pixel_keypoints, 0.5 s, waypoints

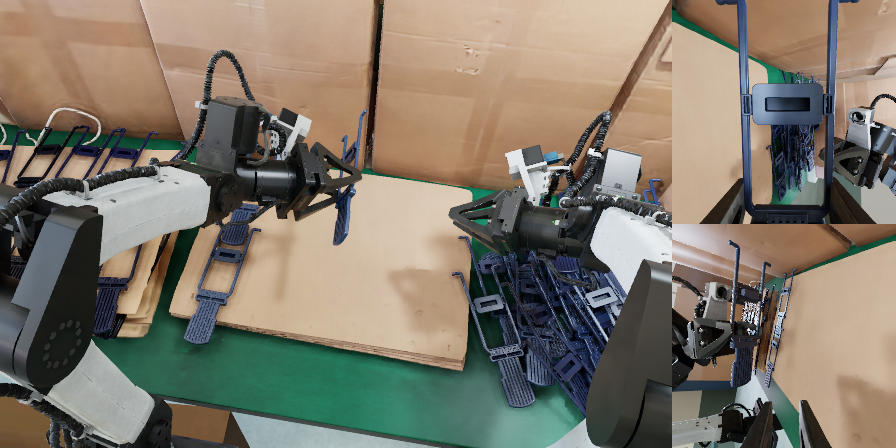R 170 -9 706, -81 -15 56, 46 42 78, 19. L 11 -55 738, 87 2 49, 45 -44 -78, 55. Camera 728, 0 -60 -80

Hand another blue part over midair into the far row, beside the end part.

R764559420661572456673575448 L434420521505445582472463546
